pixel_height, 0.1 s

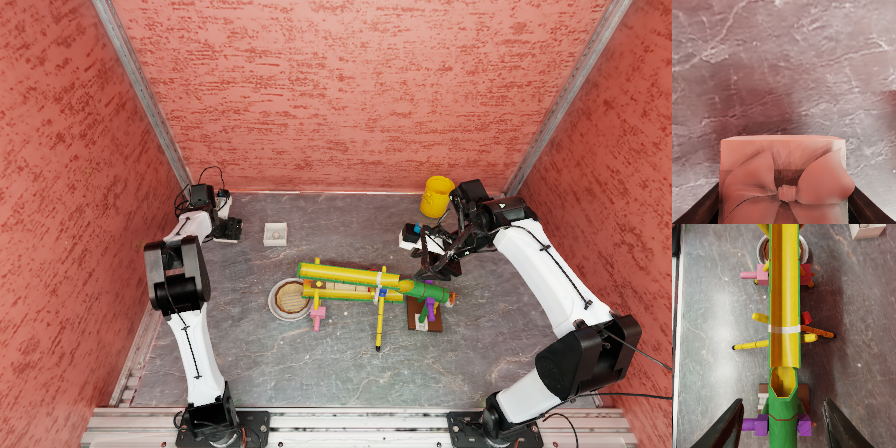R 192 647 407, -58 81 6, 8 -1 100, 53. L -337 839 655, 3 86 51, 100 1 -7, 73. Camera 883, 1 77 63, 100 -1 0

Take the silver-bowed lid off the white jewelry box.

R418266236500500500501 L230235020499501499498
